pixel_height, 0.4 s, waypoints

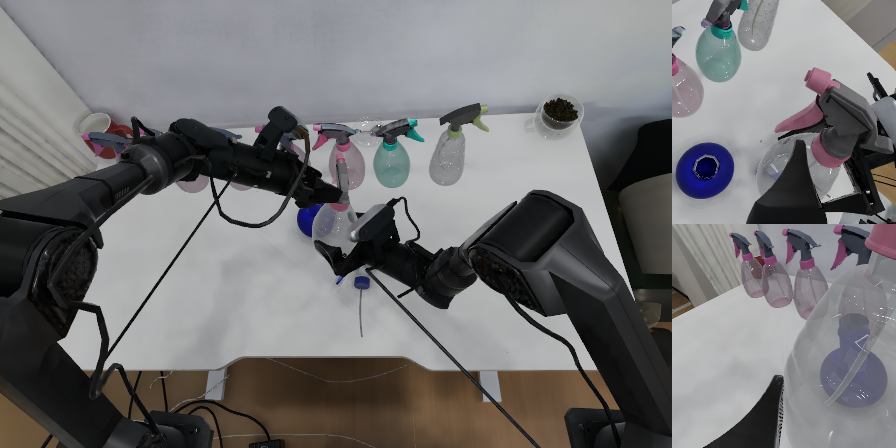R -66 704 358, -75 31 58, 65 22 73, 84. L -75 577 377, 73 68 13, 51 -39 -76, 61. Camera 850, -8 88 47, 100 10 0

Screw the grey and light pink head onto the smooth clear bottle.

R308254096512486486459 L301193274476454528501
